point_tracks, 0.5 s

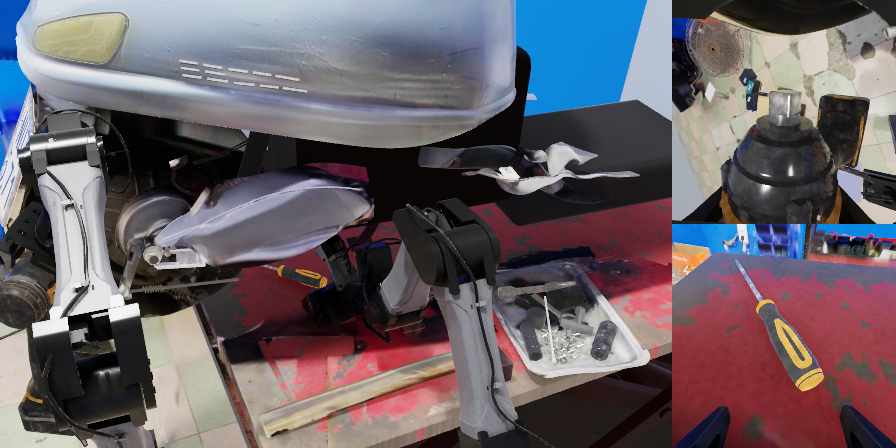R -20 132 1360, -55 0 84, 79 -31 52, 81. L -387 68 957, -51 58 64, 84 50 22, 66. Camera 884, 0 -83 -56
0: (362.3, 300.2, 1.259)
1: (302.7, 304.9, 1.333)
2: (346.5, 285.0, 1.386)
10: (65.4, 222.5, 0.880)
11: (70.4, 291.2, 0.966)
12: (9.4, 259.7, 0.947)

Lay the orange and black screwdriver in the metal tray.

0: (361.3, 297.0, 1.260)
1: (301.3, 300.4, 1.334)
2: (345.3, 280.2, 1.386)
10: (65.4, 222.4, 0.880)
11: (56.3, 283.7, 0.962)
12: (24.3, 267.1, 0.952)
